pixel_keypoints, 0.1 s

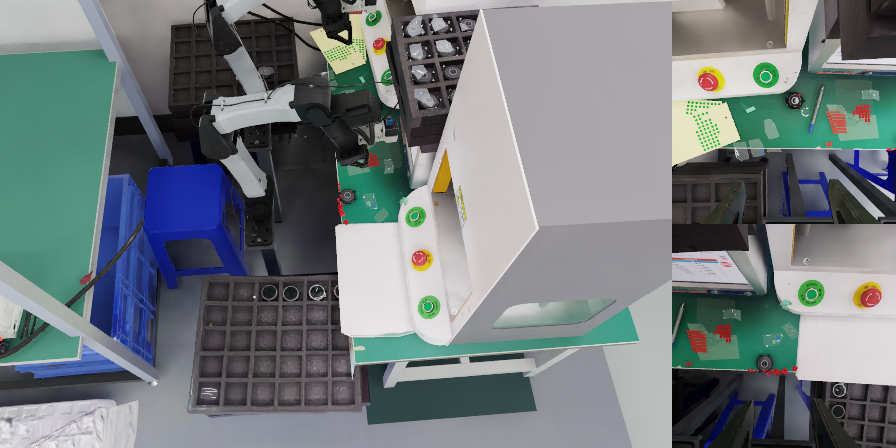R 62 -157 1267, 42 35 84, 12 89 -43, 42. L 29 -505 1433, 43 37 82, 10 89 -45, 59. Camera 1353, 0 -44 -90

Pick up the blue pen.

R500352522521377516523404520 L492169512514233508510207509
